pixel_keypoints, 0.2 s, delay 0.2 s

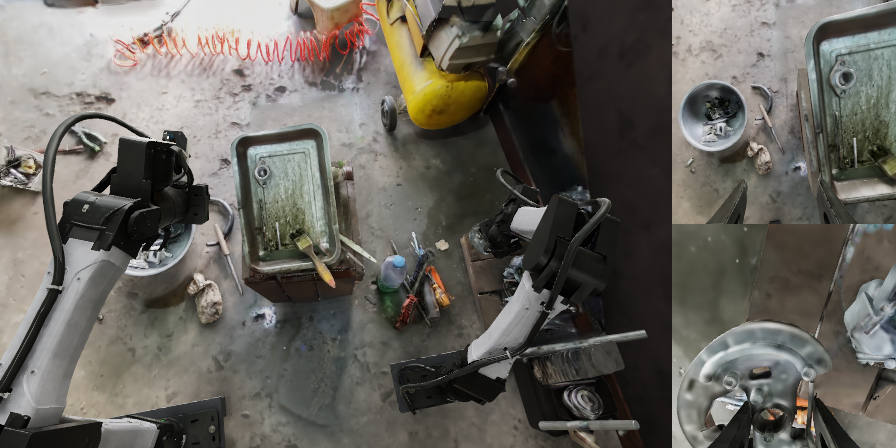R 429 49 995, 22 23 95, 41 86 -30, 42. L -267 -48 672, -2 -19 98, 100 5 3, 50. Camera 1156, 0 -32 -95

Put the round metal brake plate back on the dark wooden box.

R667526564654535551657544564 L365443573403435560370430560
